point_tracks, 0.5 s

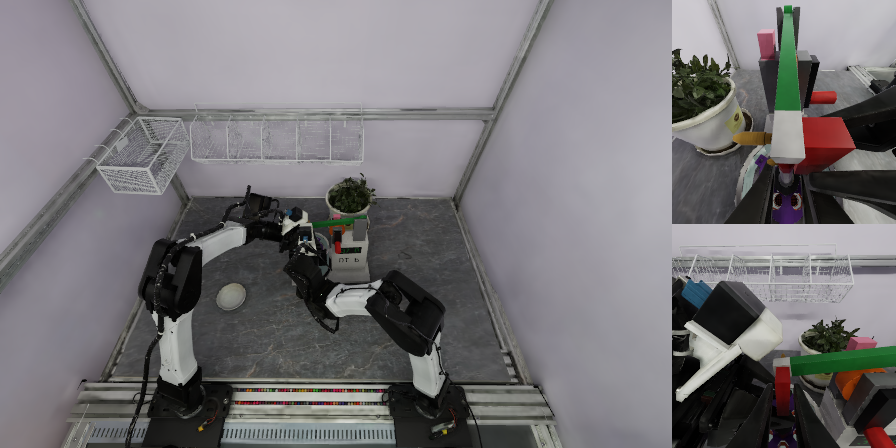R -80 33 856, -4 -76 65, 100 -3 3, 23. L -82 47 907, 92 21 32, 4 78 -63, 24. Camera 886, 0 -64 -77
0: (308.0, 270.1, 0.778)
1: (301.5, 235.3, 0.856)
2: (316.2, 234.8, 0.857)
10: (271.6, 231.3, 0.869)
11: (309.7, 244.7, 0.894)
12: (309.9, 233.4, 0.921)

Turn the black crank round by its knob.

0: (308.4, 270.5, 0.775)
1: (302.1, 235.4, 0.852)
2: (316.8, 235.0, 0.854)
10: (272.0, 232.1, 0.872)
11: (309.8, 245.6, 0.898)
12: (309.9, 234.4, 0.925)
